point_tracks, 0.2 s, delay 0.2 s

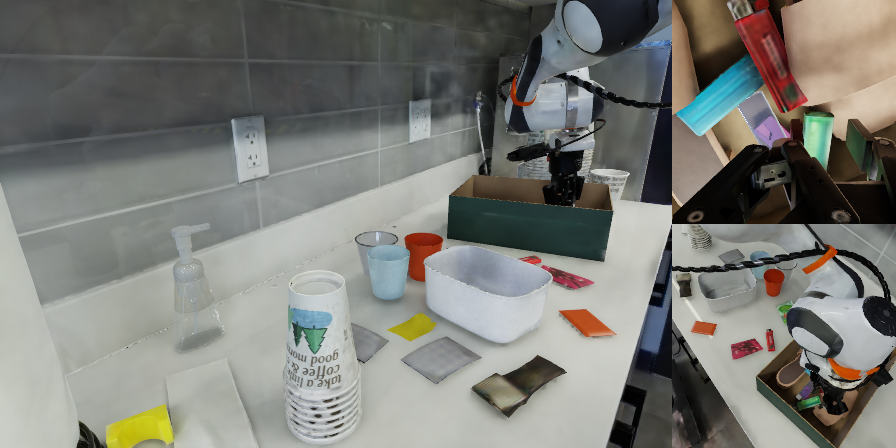R 554 -18 1005, 11 96 27, 83 -24 50, 34. Camera 373, -4 -95 -32
0: (564.6, 167.9, 0.973)
1: (556.5, 219.3, 0.992)
2: (568.9, 214.1, 1.019)

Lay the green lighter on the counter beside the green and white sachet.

0: (564.1, 174.2, 0.978)
1: (556.2, 225.2, 0.997)
2: (568.4, 219.8, 1.024)
